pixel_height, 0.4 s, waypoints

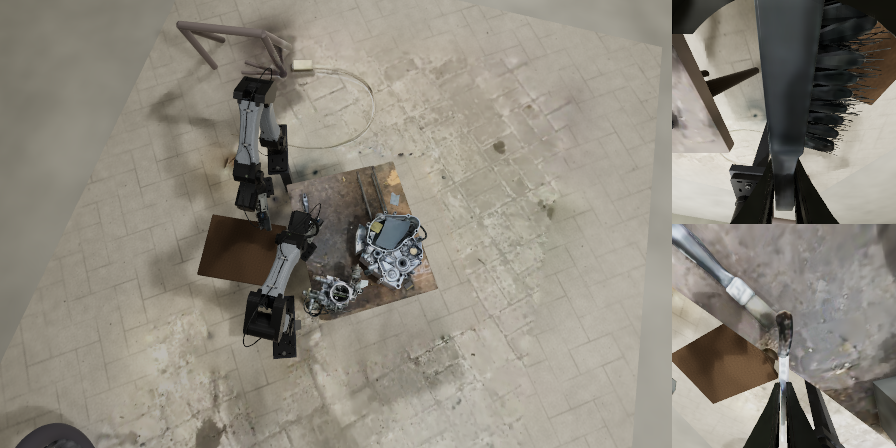R -114 1293 252, 4 99 14, 80 5 -60, 8. L -266 1303 451, 1 100 7, -98 2 -18, 20. Camera 1798, 0 97 25, 100 0 0

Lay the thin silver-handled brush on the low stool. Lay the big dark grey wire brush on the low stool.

R280249499509471507492 L249212460496511501480
